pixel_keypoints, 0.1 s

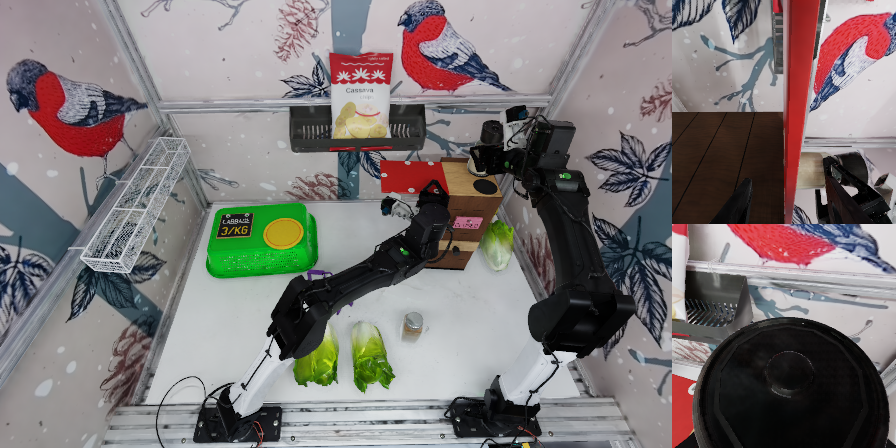R 388 -190 791, -18 -48 86, 98 -16 12, 78. L 244 -80 790, 28 -73 62, -1 -65 -76, 51. Camera 884, -1 -66 -75

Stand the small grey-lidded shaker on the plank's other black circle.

R691416475636399479675391482 L591505500599435496592469504
